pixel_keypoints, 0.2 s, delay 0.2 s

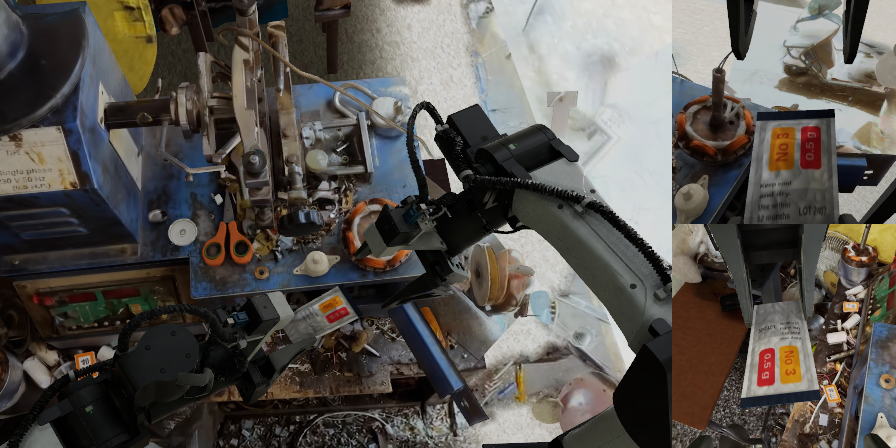R 49 62 727, -78 55 31, -41 -82 40, 67. L -47 123 733, 81 -30 50, 51 77 -37, 42. Camera 904, 1 -39 -92

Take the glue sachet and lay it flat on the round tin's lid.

R627497501558626502528539501 L369717500473685501450624499
